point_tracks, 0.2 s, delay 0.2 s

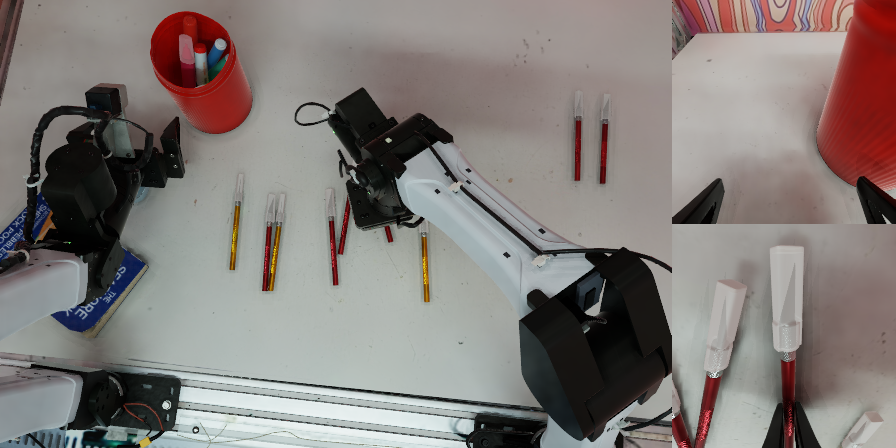R 69 -19 749, 1 20 98, 97 -23 4, 7. L -275 -141 726, 6 -79 61, 100 7 0, 93. Camera 746, 0 -18 -98
0: (391.5, 188.2, 0.632)
1: (374.6, 212.8, 0.748)
2: (392.5, 208.5, 0.749)
10: (114.0, 188.1, 0.653)
11: (180.9, 127.2, 0.726)
12: (101.3, 121.5, 0.726)

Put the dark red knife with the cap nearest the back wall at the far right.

0: (394.1, 185.0, 0.617)
1: (378.9, 210.1, 0.734)
2: (392.5, 206.9, 0.734)
10: (113.9, 188.0, 0.653)
11: (180.8, 127.1, 0.726)
12: (101.3, 121.5, 0.726)
